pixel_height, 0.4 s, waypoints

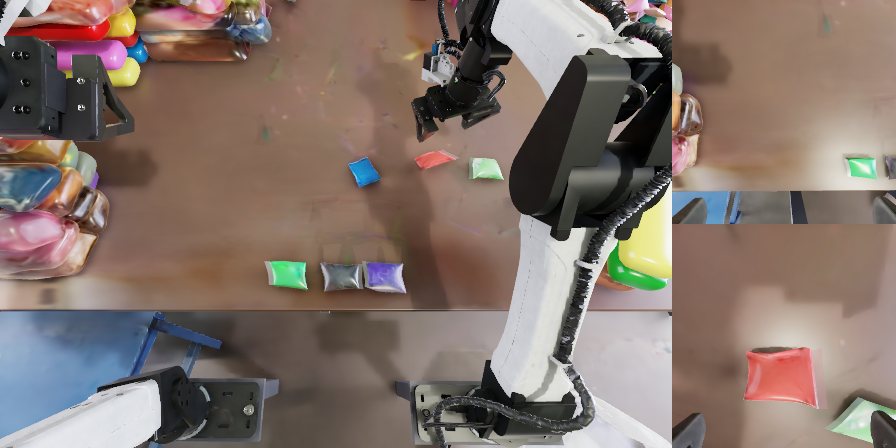R 205 465 418, -3 100 6, 94 1 34, 94. L -259 234 222, 0 90 44, 100 0 -1, 93. Camera 549, 0 91 42, 100 0 0

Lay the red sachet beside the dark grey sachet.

R443139072491502496501 L076122315501500500501
